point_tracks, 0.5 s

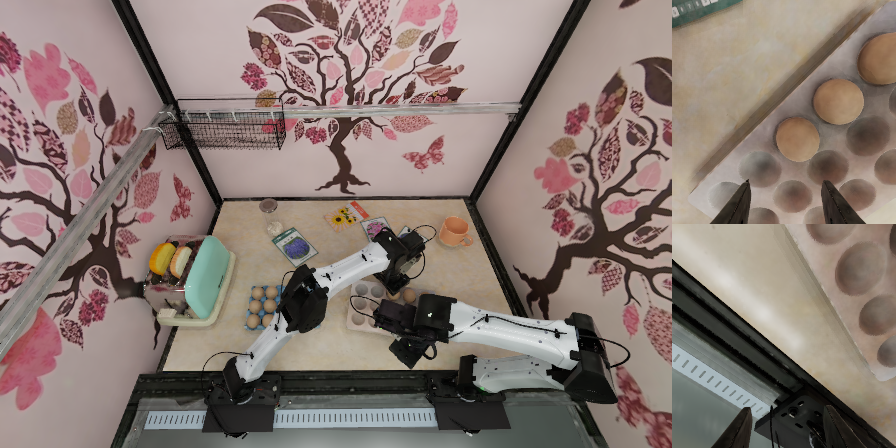R 186 335 713, 1 64 77, 71 -55 45, 49. L 175 195 868, 17 55 82, 59 61 -53, 50. Camera 888, -1 -64 -77
0: (416.8, 336.5, 0.621)
1: (398.9, 361.3, 0.698)
2: (414.4, 341.5, 0.729)
10: (390.4, 269.4, 0.770)
11: (398.2, 293.0, 0.850)
12: (383.1, 277.0, 0.887)

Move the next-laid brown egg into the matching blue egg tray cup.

0: (416.8, 336.5, 0.621)
1: (398.8, 361.3, 0.698)
2: (414.4, 341.4, 0.729)
10: (395.2, 271.3, 0.778)
11: (402.9, 294.2, 0.858)
12: (388.2, 278.3, 0.895)
